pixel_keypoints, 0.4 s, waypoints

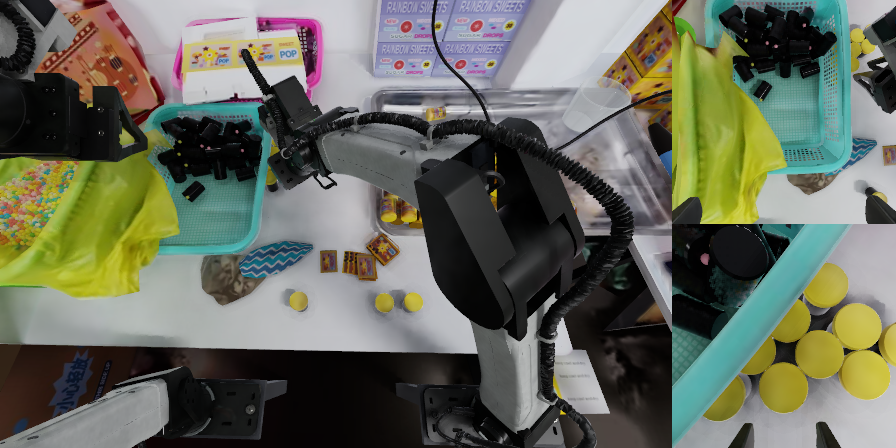R -93 -115 613, -34 -1 94, 78 -57 28, 37. L -269 -93 330, 3 -3 100, 100 1 -3, 94. Camera 554, -2 -44 -90

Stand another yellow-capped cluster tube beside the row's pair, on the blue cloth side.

R463399547439426539461405538 L130312499
